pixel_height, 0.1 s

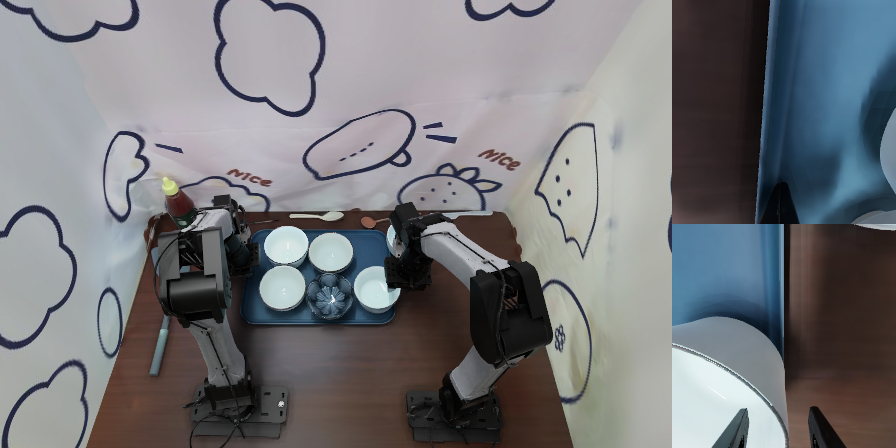R 172 860 412, -11 99 -4, 99 11 -1, 40. L -201 909 474, 18 98 1, 98 -18 12, 0. Camera 925, 2 82 57, 100 -2 0

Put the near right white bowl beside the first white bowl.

R397286060504501499460 L250275007500499504500
